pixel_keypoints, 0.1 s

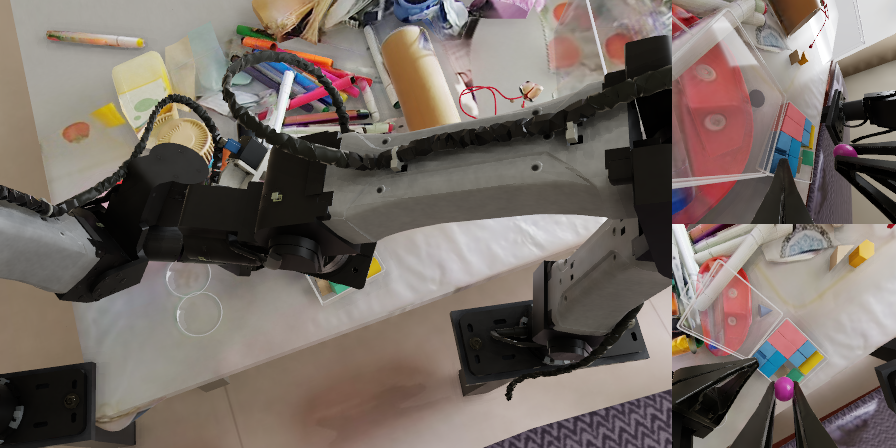R -6 26 661, 8 9 99, 95 28 -11, 18. L -49 24 710, 83 8 54, 53 14 -84, 0. Camera 700, 0 -38 -93

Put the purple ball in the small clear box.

R483547509483548507512560507 L360525508459540513450536512
